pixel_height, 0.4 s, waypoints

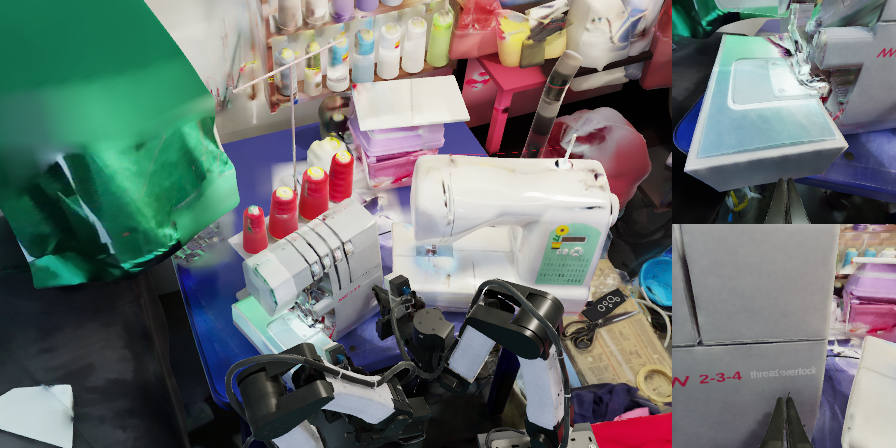R 86 1213 826, -52 7 85, 86 -1 52, 0. L -15 1238 653, -46 39 80, 87 0 50, 0. Camera 1338, 0 77 64, 100 0 0

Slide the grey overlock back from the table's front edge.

R371291127499498500500 L322375096497498505500
